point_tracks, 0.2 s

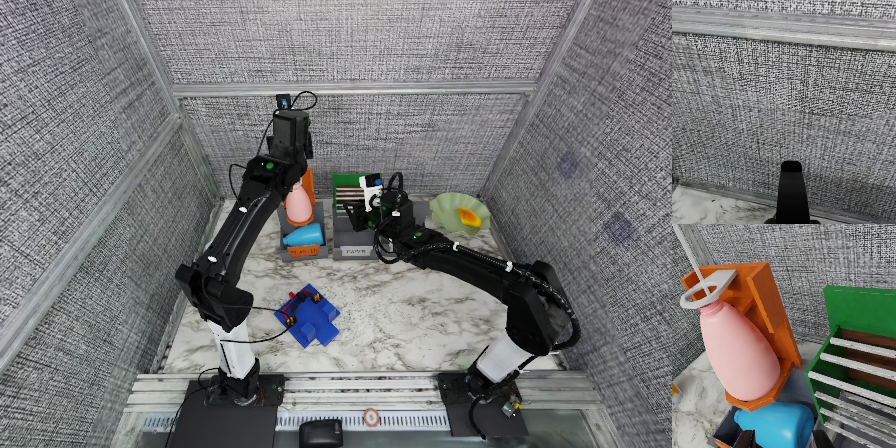R 42 -55 792, -59 -43 68, 80 -24 55, 26. L -122 -227 723, -18 -57 80, 98 -15 12, 13. Camera 856, -2 -66 -75
0: (380.3, 222.6, 0.711)
1: (344.4, 206.3, 0.780)
2: (356.8, 203.1, 0.805)
10: (291.4, 153.3, 0.627)
11: (295.3, 135.9, 0.725)
12: (282.4, 137.3, 0.721)

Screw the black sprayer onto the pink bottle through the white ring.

0: (380.4, 222.5, 0.711)
1: (344.4, 206.4, 0.780)
2: (356.8, 203.1, 0.805)
10: (292.9, 156.9, 0.628)
11: (292.1, 137.6, 0.722)
12: (284.4, 138.9, 0.720)
